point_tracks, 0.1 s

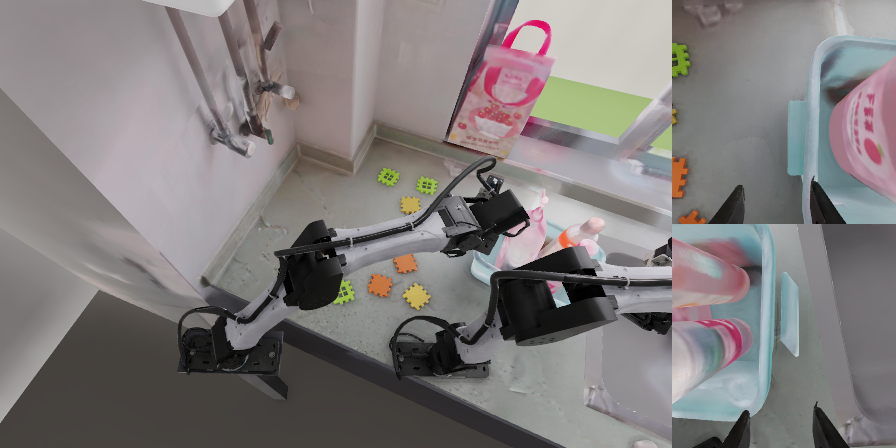R 532 148 727, 8 17 98, 82 55 -16, 37. L 302 10 830, 40 -4 92, 84 40 -35, 38. Camera 874, -1 -50 -87
0: (659.7, 303.1, 0.609)
1: (598.6, 292.1, 0.732)
2: (626.2, 309.4, 0.723)
10: (469.3, 231.9, 0.720)
11: (486.5, 234.2, 0.819)
12: (460.7, 223.5, 0.840)

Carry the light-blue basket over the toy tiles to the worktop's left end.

0: (660.6, 299.1, 0.615)
1: (600.8, 288.2, 0.738)
2: (628.0, 305.7, 0.728)
10: (477.3, 232.5, 0.720)
11: (494.8, 235.8, 0.817)
12: (469.7, 224.6, 0.839)
